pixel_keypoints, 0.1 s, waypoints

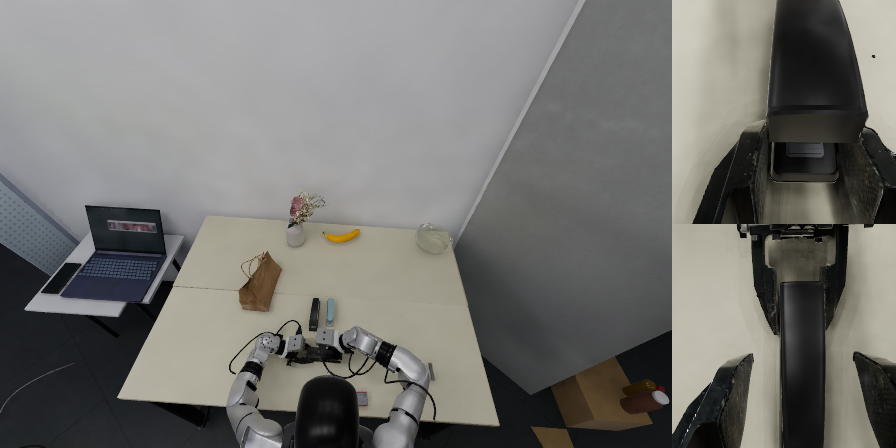R -43 419 956, -65 49 58, 6 -73 68, 50. L -86 457 1002, 85 40 34, -6 72 -69, 32. Camera 1057, 2 -68 -74

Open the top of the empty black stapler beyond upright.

R508679517483710512486672519 L445682500476699512476690490
